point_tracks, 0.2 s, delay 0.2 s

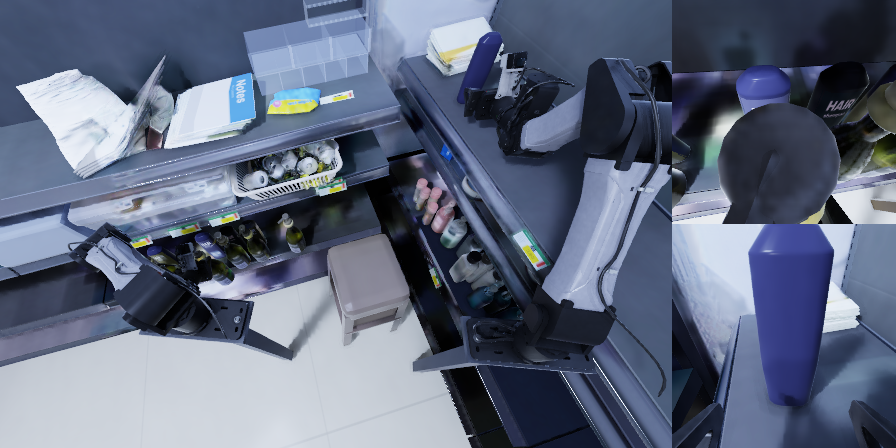R 391 -352 718, -9 -77 63, 99 -11 1, 91. L -478 131 990, -4 -46 89, 98 -19 -5, 35. Camera 1078, -5 -50 -87
0: (507.3, 113.2, 0.642)
1: (464.0, 91.9, 0.717)
2: (506.1, 87.6, 0.718)
10: (189.5, 281.7, 0.883)
11: (211.1, 258.8, 0.988)
12: (196.6, 261.6, 0.991)

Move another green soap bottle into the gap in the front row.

0: (507.3, 113.2, 0.641)
1: (463.9, 91.9, 0.717)
2: (506.2, 87.6, 0.718)
10: (183.2, 281.4, 0.866)
11: (200.3, 256.7, 0.966)
12: (194.7, 257.3, 0.966)
